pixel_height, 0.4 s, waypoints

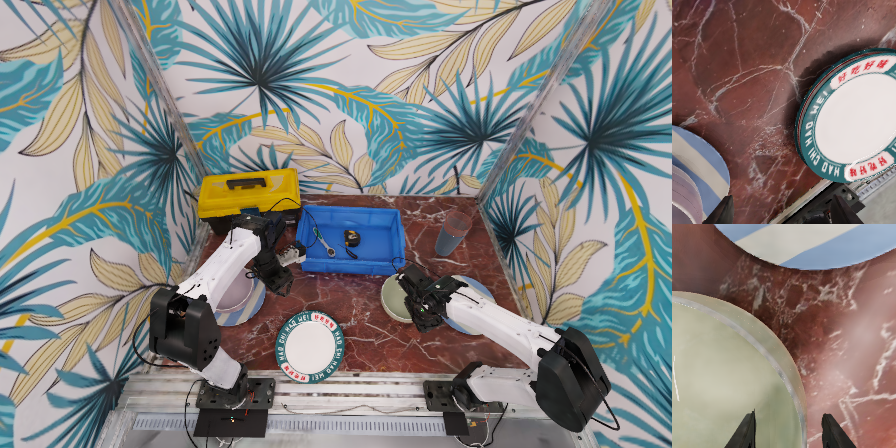R 255 819 298, 9 98 19, 39 14 -91, 42. L -150 740 348, 16 98 -14, 70 -21 -68, 56. Camera 886, 1 79 62, 100 -1 0

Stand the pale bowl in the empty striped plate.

R418319060497500499496 L280288146500499501501
